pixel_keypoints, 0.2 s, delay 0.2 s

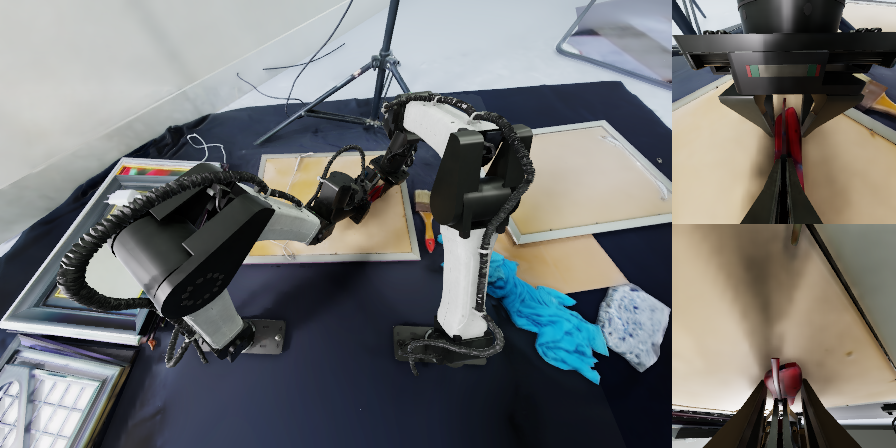R 130 -105 609, -22 60 77, 68 66 -31, 34. L 91 -80 592, 64 -32 70, 68 66 -32, 6. Camera 543, -2 -41 -91

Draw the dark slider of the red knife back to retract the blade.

R562397506542444496546450514 L499487487525474495522469490
